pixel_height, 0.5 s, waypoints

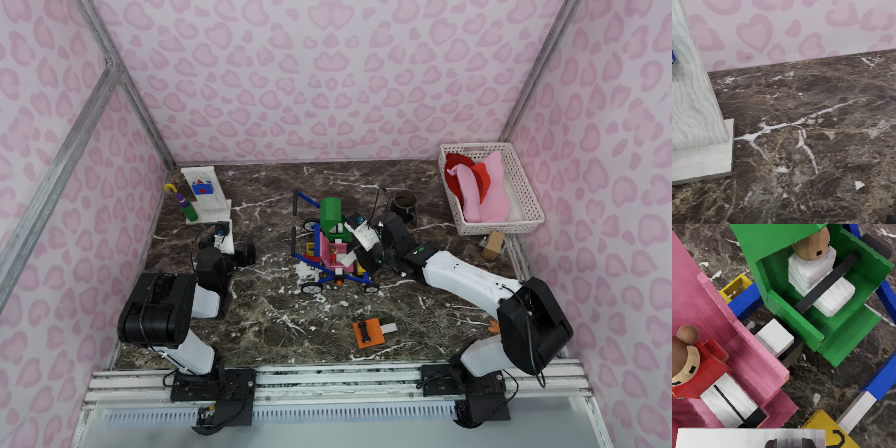R 60 850 484, -50 71 50, 70 -1 72, 12. L -290 880 548, 2 24 97, 100 6 -4, 95. Camera 986, 0 83 55, 100 0 0

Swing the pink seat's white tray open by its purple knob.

R365256138500552501497
